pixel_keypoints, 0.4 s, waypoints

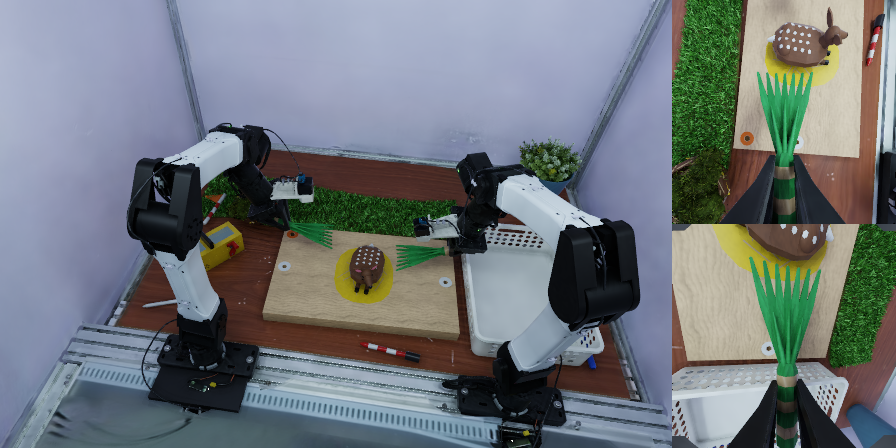R 256 53 1003, -17 53 83, 2 -84 54, 21. L -115 -2 1036, 47 65 60, -5 69 -72, 19. Camera 882, 1 -71 -71

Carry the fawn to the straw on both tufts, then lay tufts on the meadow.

R639493500616542506616530494 L428414588463463590462455576
